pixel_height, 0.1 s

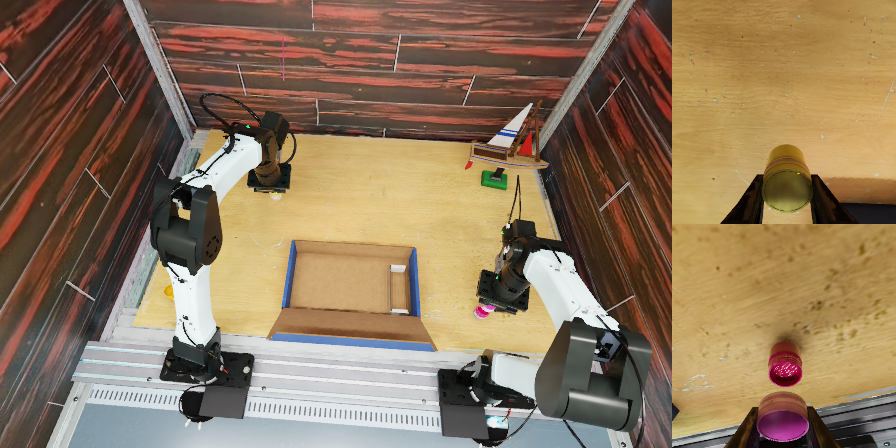R 364 806 307, 0 100 -1, 93 0 -36, 31. L -156 760 607, 0 96 26, 100 1 -3, 31. Camera 883, 1 84 55, 100 -1 0

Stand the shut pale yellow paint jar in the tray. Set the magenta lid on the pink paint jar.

R489305077500500500487 L282193140503497499488
